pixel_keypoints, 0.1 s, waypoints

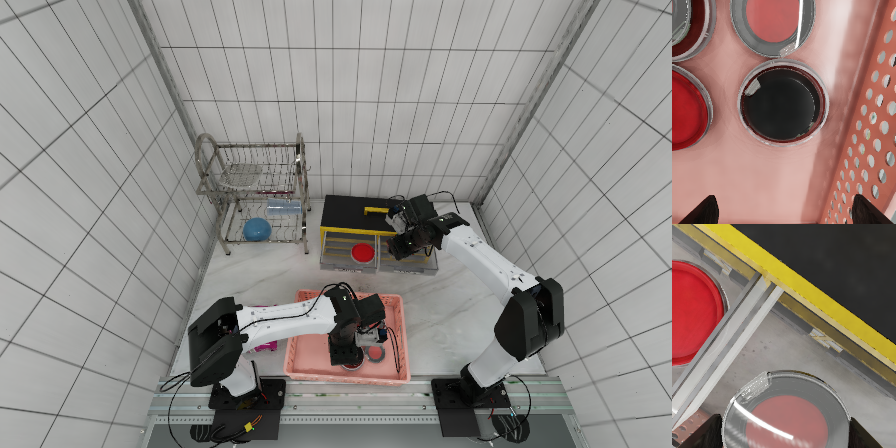R 198 74 860, -22 27 94, 87 -38 32, 61. L 18 340 745, 3 68 74, 7 73 -68, 77. Camera 886, 0 -64 -77

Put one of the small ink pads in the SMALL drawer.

R582519493553537498571523493 L516662529516710535515661523
